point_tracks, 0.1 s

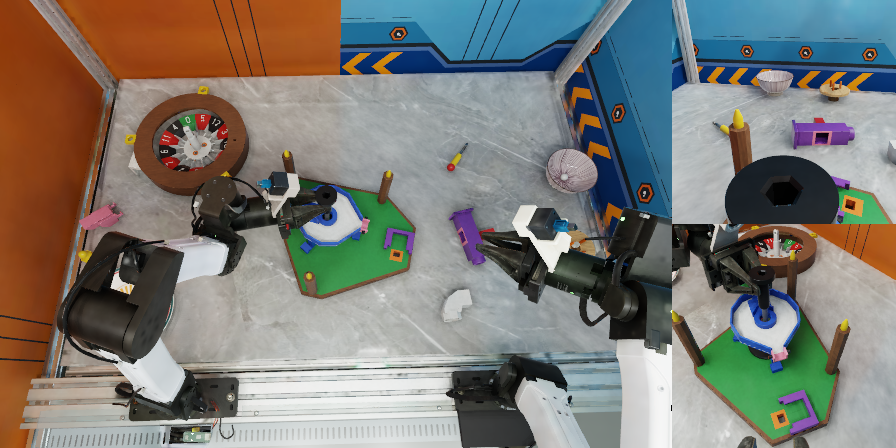R 227 29 591, -77 -30 56, 53 -80 30, 15. L -23 -42 737, 98 -16 8, 18 92 -35, 20. Camera 837, 0 -36 -93
0: (577.7, 273.2, 0.523)
1: (483.3, 252.7, 0.586)
2: (493.1, 233.6, 0.596)
10: (259.0, 211.9, 0.726)
11: (325.3, 211.3, 0.730)
12: (321.6, 192.0, 0.744)

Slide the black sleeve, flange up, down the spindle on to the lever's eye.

0: (577.7, 273.2, 0.523)
1: (483.3, 252.6, 0.586)
2: (493.0, 233.8, 0.596)
10: (260.1, 212.8, 0.733)
11: (325.7, 211.6, 0.737)
12: (322.5, 194.1, 0.749)
